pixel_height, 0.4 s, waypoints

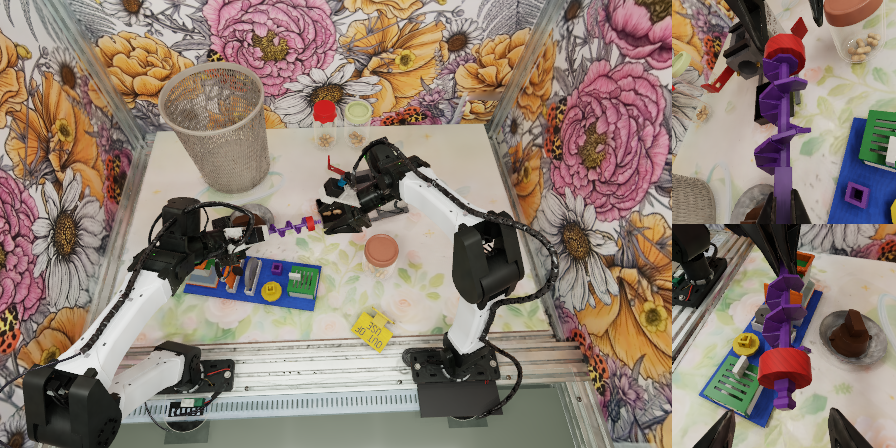R -17 745 451, -84 49 -21, -24 0 97, 58. L -171 745 411, 71 51 49, 21 51 -84, 10. Camera 937, 0 86 51, 100 0 0

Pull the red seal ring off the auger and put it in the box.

R317220195500501500499 L258235192500500500490
